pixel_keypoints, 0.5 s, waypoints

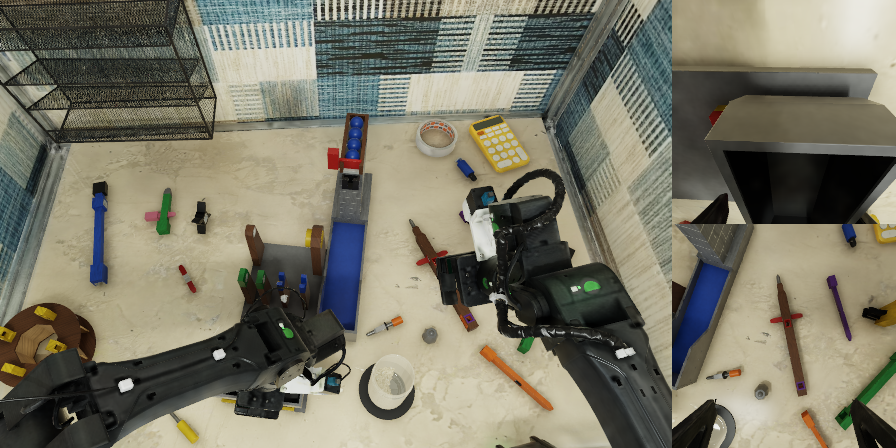R 201 64 676, -9 -3 100, 98 -17 8, 94. L -127 256 761, -26 41 87, -12 88 -45, 77. Camera 827, -1 -49 -87

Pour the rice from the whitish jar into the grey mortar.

R642709423572630429650623423 L431715437413791433425689447
